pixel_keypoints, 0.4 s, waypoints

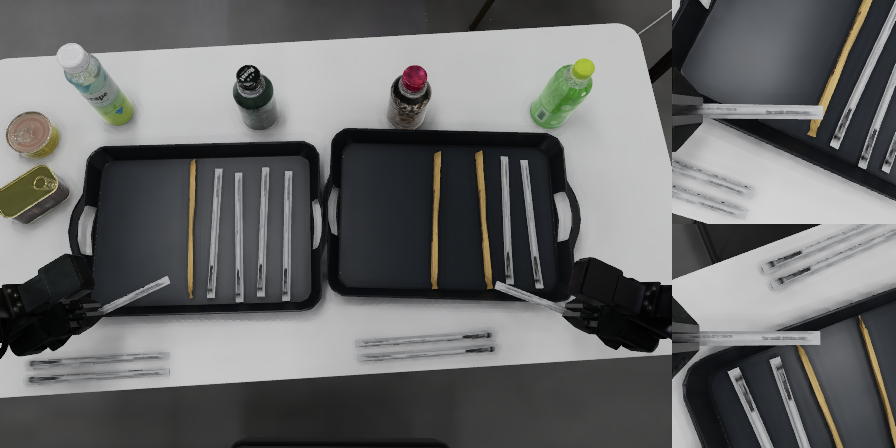R 351 130 782, -29 14 95, 37 -90 24, 7. L -361 131 786, 28 10 95, 46 86 -23, 7. Camera 869, -1 -26 -96

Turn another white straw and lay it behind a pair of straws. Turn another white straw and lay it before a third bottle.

R838671503765684500765661499 L170670505243679502241656501
